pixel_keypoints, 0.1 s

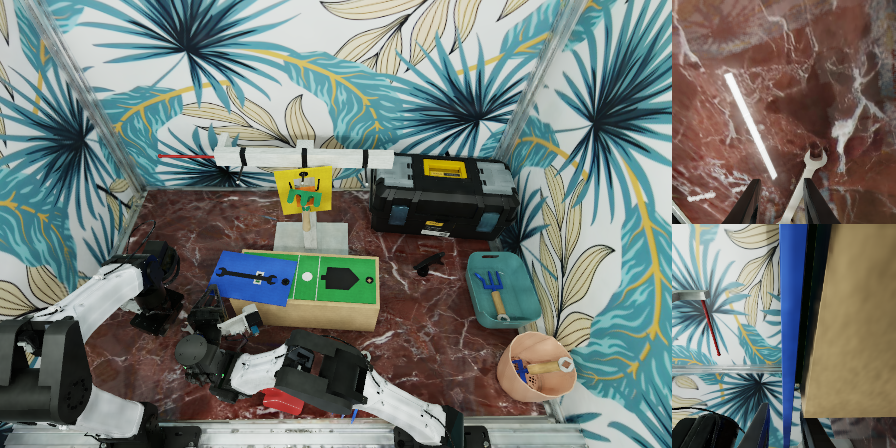R -280 157 831, -6 -78 62, -2 62 78, 24. L -402 242 857, -14 65 75, 32 -69 65, 33. Camera 896, 2 -62 -78

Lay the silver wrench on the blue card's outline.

R371678500377595503382607497 L320616500339636503324669497
